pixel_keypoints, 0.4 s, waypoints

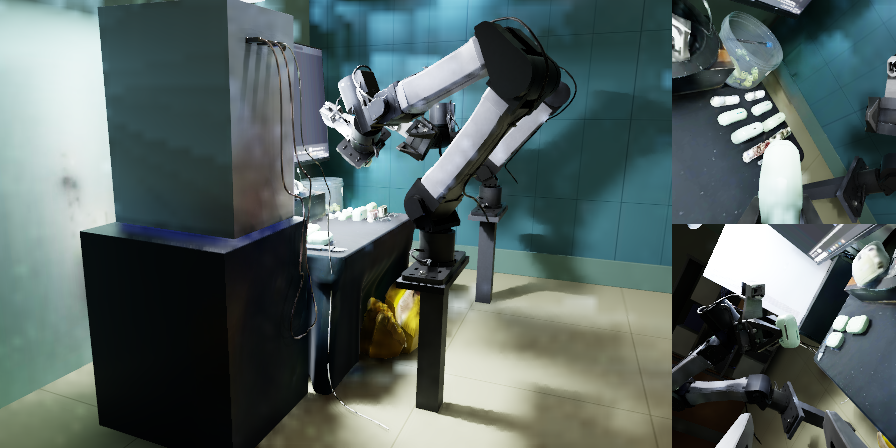R 179 -216 1366, -66 15 -73, -39 77 51, 44. L 57 -157 1172, -2 17 98, 68 -72 14, 20. Camera 270, 0 -98 -21

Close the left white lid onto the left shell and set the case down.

R592374502571360503560395507 L524373507523421495513430491
